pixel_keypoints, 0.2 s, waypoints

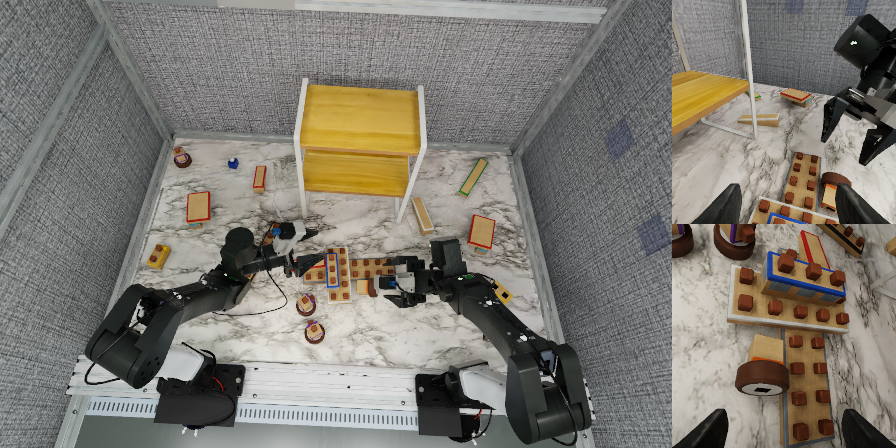R 131 141 942, -70 8 71, -2 -100 9, 74. L -43 48 879, 94 -22 25, 32 82 -48, 61. Camera 981, 2 -48 -88

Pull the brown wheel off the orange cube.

R592590500551619498550559500 L430548501486551501477510498
